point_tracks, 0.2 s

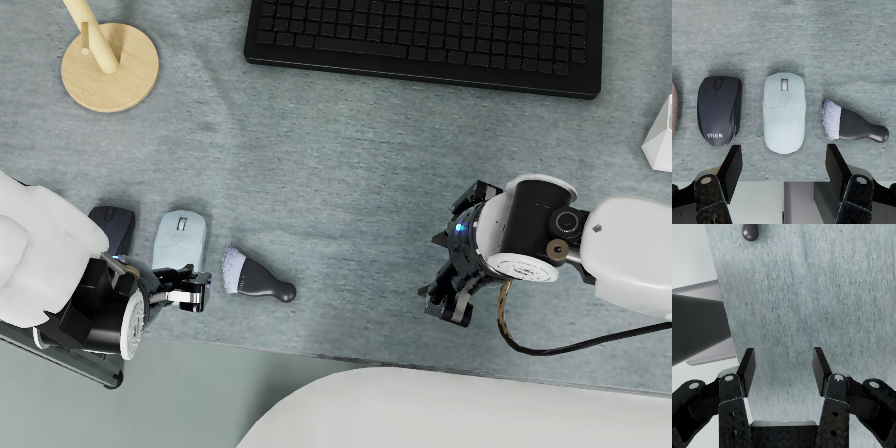R 104 45 884, -27 21 94, 29 -91 28, 55. L -188 49 894, 5 -14 99, 99 11 -3, 69. Camera 981, 0 -29 -96
0: (487.2, 246.4, 0.771)
1: (427.3, 301.8, 0.874)
2: (446.1, 234.2, 0.895)
10: (121.0, 296.2, 0.775)
11: (197.4, 275.4, 0.892)
12: (112.7, 266.2, 0.895)

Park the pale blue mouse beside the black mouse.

done
